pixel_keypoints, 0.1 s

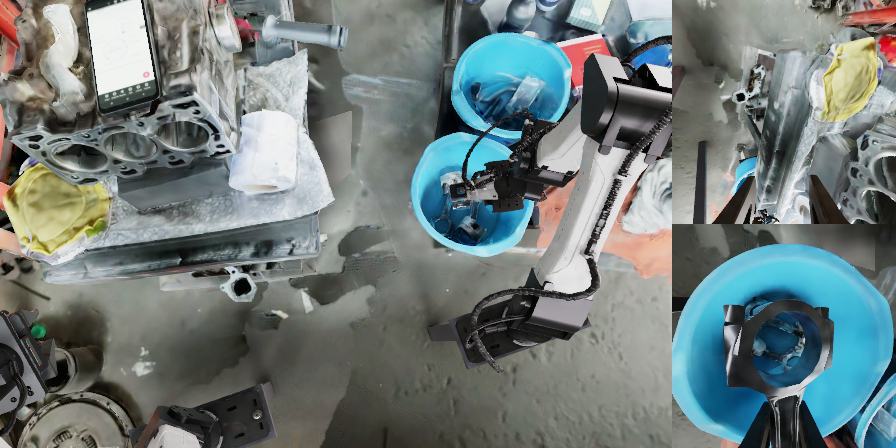R 315 -67 1058, -22 9 97, -15 -99 6, 18. L -362 130 597, -10 -21 97, -33 -91 -23, 37. Camera 1247, 0 -23 -97

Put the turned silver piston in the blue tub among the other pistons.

R680426492647442495645428492 L146738500191627499215692501
